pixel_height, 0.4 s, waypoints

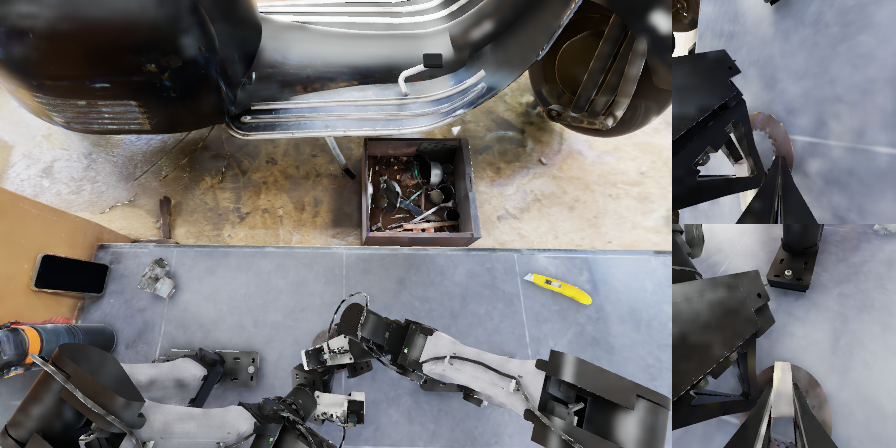R -28 751 -52, -70 69 -20, -25 3 97, 18. L -19 758 -88, 49 76 43, 2 48 -88, 0. Camera 775, -1 95 30, 100 1 0

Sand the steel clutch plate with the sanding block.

R321350018503501503487 L322368005502501508500
